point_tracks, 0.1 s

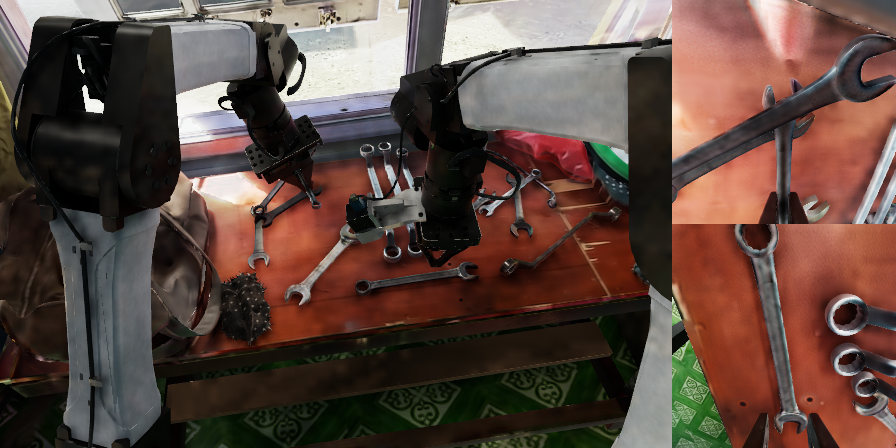R 130 37 620, 3 66 75, 0 -75 66, 24. L -48 -62 724, 32 58 75, 88 -48 0, 7. Camera 553, -5 -66 -75
0: (448.7, 186.2, 0.529)
1: (438.0, 265.8, 0.605)
2: (433.1, 239.0, 0.634)
10: (272.1, 126.1, 0.634)
11: (312.7, 179.2, 0.724)
12: (297.1, 187.7, 0.724)

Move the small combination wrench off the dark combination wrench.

0: (450.8, 182.0, 0.522)
1: (430.2, 261.7, 0.600)
2: (443.8, 237.9, 0.625)
10: (269.7, 115.8, 0.618)
11: (309.7, 174.5, 0.706)
12: (297.5, 175.9, 0.712)
